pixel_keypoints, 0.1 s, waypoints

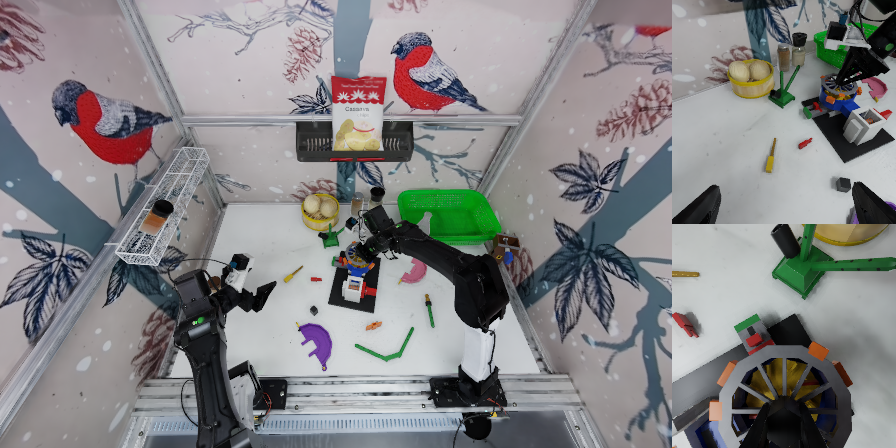R 85 97 947, -38 30 88, 67 -57 48, 20. L -212 148 755, 52 -34 79, 83 43 -36, 88. Camera 901, 1 -65 -76

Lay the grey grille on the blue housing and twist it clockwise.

R542534512524548516527543506 L388615499438593502412566498
